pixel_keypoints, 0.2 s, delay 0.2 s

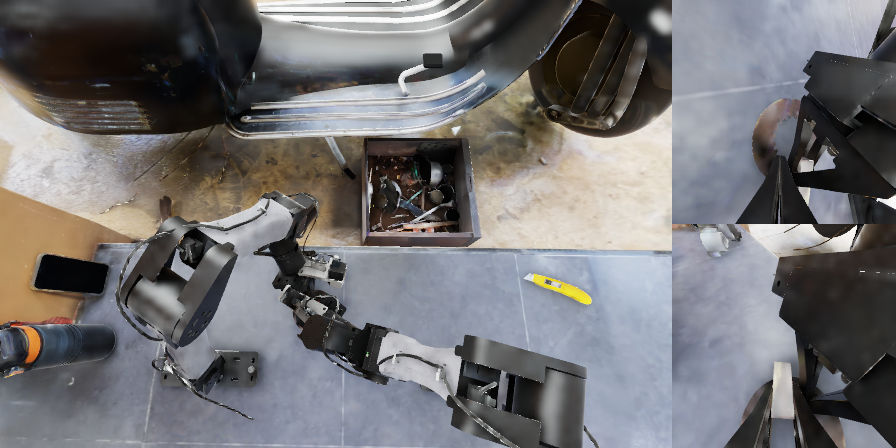R -76 181 736, -61 -21 76, 57 -78 25, 18. L -62 160 745, 30 80 52, -28 60 -75, 0. Camera 775, -1 -30 -95

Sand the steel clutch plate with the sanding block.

R501667494465641501472626498 L452546514469608521472598520
